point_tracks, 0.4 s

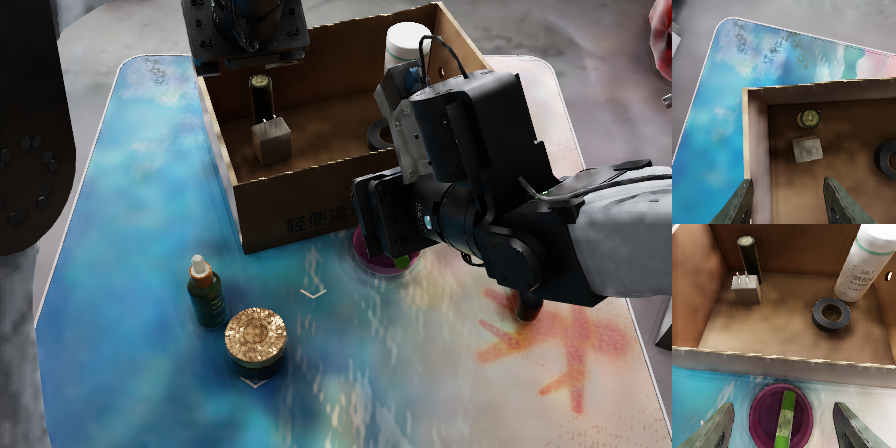R 55 -31 618, -32 -16 93, 92 -31 26, 72. L -93 -161 652, -18 18 97, 96 -19 21, 51. Camera 554, 0 -63 -78
0: (458.1, 209.6, 0.506)
1: (350.4, 205.8, 0.606)
2: (438.5, 176.8, 0.630)
10: (247.7, -1.4, 0.536)
11: (276.5, 55.8, 0.660)
12: (205.4, 65.3, 0.645)

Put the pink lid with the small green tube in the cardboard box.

0: (452.5, 222.3, 0.513)
1: (347.6, 217.2, 0.614)
2: (436.3, 187.8, 0.637)
10: (247.6, -1.1, 0.536)
11: (277.0, 55.9, 0.660)
12: (204.8, 65.7, 0.645)
